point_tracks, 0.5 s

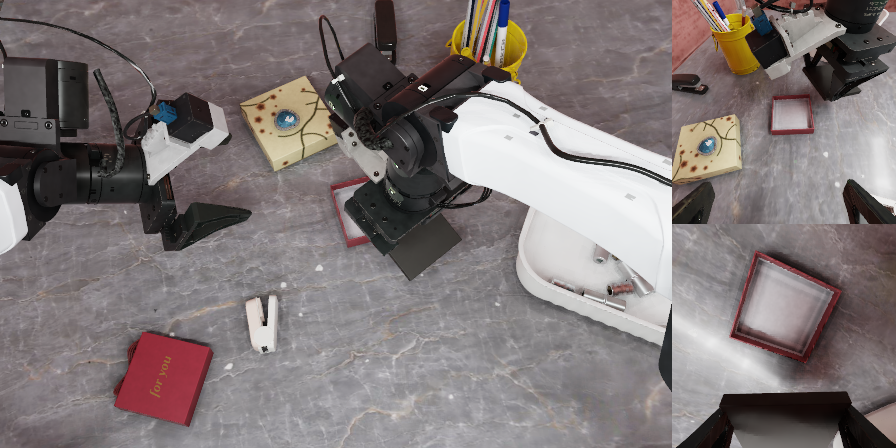R 75 -10 701, 0 30 95, 78 -60 18, 75. L -113 -50 655, 83 -3 56, 27 89 -36, 93. Camera 710, -2 -45 -90
0: (415.0, 175.4, 0.586)
1: (370.0, 240.4, 0.692)
2: (434.4, 190.3, 0.710)
10: (110.8, 174.6, 0.588)
11: (240.1, 223.9, 0.635)
12: (217.3, 131.1, 0.676)

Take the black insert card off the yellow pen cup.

0: (384.6, 232.2, 0.634)
1: (364.8, 310.9, 0.722)
2: (416.1, 258.7, 0.749)
10: (110.8, 174.6, 0.588)
11: (240.2, 224.1, 0.635)
12: (217.3, 130.9, 0.676)
